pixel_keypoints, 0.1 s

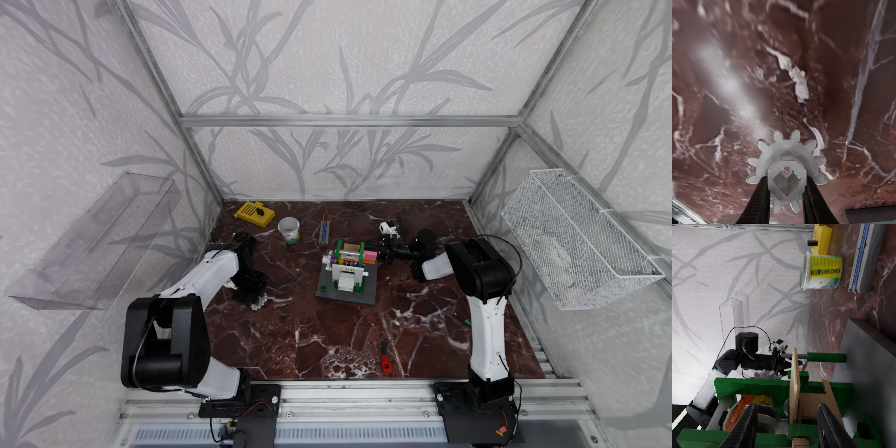R 109 78 826, -99 -11 7, -1 61 79, 44. L -244 233 756, 5 66 75, 37 -71 60, 23. Camera 800, 0 -64 -77

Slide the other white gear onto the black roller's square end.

R567540500533525495531542505 L420564536443593504438606510
